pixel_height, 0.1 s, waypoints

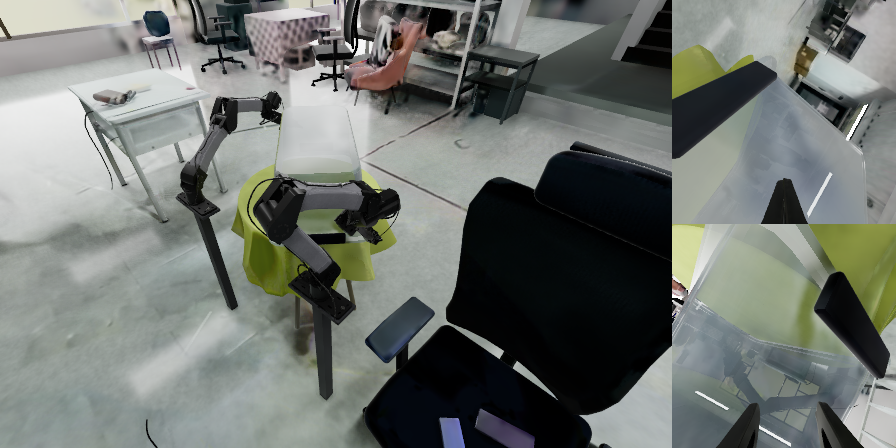R 26 679 822, -33 61 72, -62 43 -65, 42. L -174 686 1524, 93 28 -26, 36 -84 39, 0. Camera 820, 0 65 76, 100 0 0

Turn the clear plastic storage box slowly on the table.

R343213141499500497458 L299128142501507504500
